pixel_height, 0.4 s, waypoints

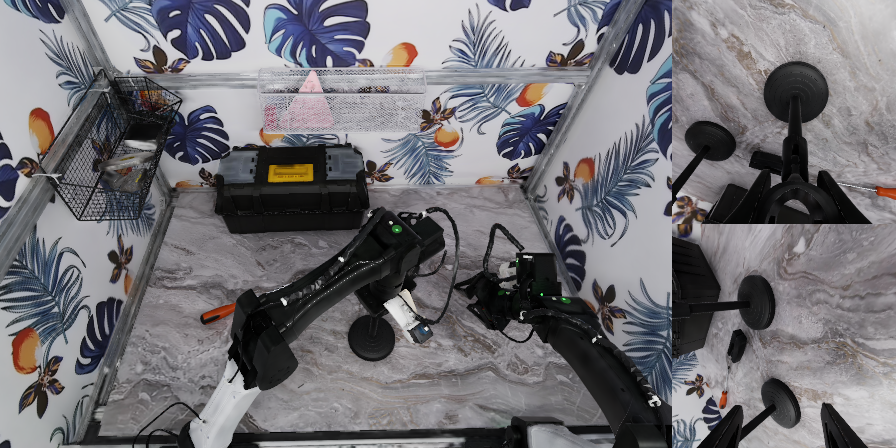R 284 749 414, -43 73 53, 57 67 -47, 58. L 90 702 367, 0 100 7, -82 4 -57, 34. Camera 883, 0 77 64, 100 0 0

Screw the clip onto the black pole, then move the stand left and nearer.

R466297134500500500501 L380307175499502501513
